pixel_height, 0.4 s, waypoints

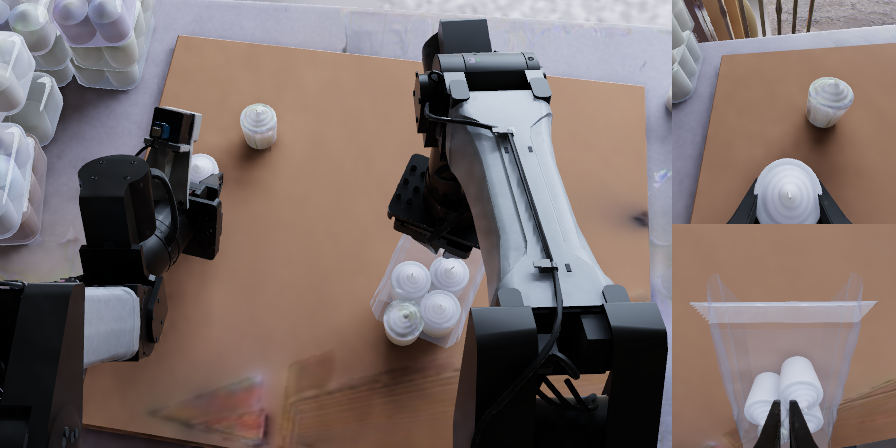R 103 723 328, 0 100 -2, 91 0 -40, 8. L -143 768 425, 23 52 82, 96 -1 -26, 36. Camera 806, 0 90 44, 100 0 0

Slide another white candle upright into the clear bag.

R444245083500500500492 L202179059500500500494
